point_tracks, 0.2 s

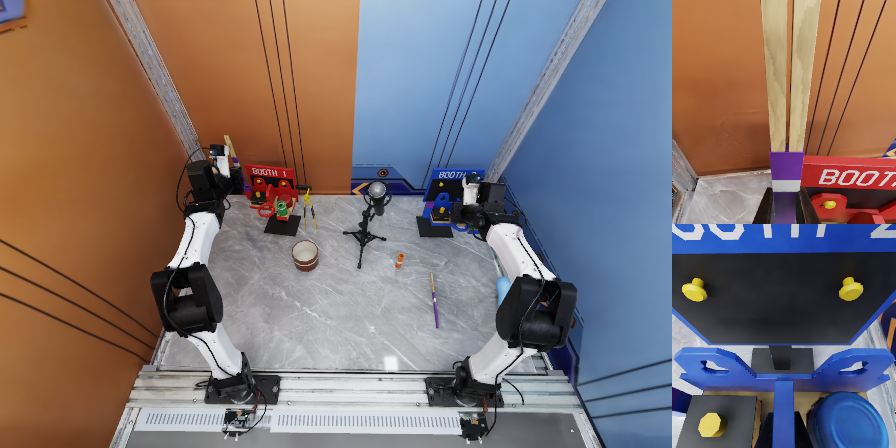R 404 -51 913, 2 -22 98, 100 3 -1, 10. L -316 -170 880, 14 -60 79, 99 7 -11, 14. Camera 892, -1 -63 -78
0: (475.7, 215.5, 0.795)
1: (453.8, 208.5, 0.913)
2: (462.9, 208.7, 0.912)
10: (219.0, 189.5, 0.786)
11: (241.8, 170.8, 0.878)
12: (231.6, 170.3, 0.882)

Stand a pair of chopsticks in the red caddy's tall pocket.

0: (478.1, 211.3, 0.784)
1: (457.7, 201.0, 0.897)
2: (463.9, 201.1, 0.897)
10: (219.6, 189.2, 0.790)
11: (241.0, 168.9, 0.879)
12: (233.0, 168.1, 0.881)
